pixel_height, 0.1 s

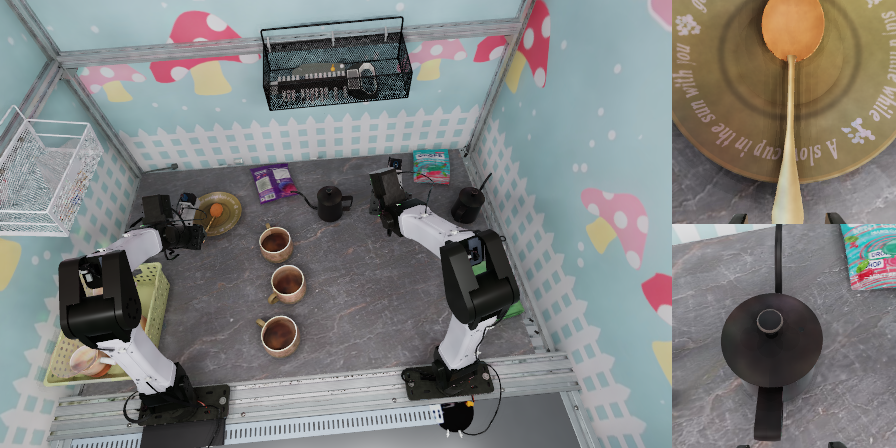R 133 802 611, 10 67 74, 99 1 -14, 37. L -414 875 543, 9 83 55, 99 0 -16, 35. Camera 933, -2 84 55, 100 2 0

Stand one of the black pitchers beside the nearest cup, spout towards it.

R387201121489504500499 L195229084502500501501
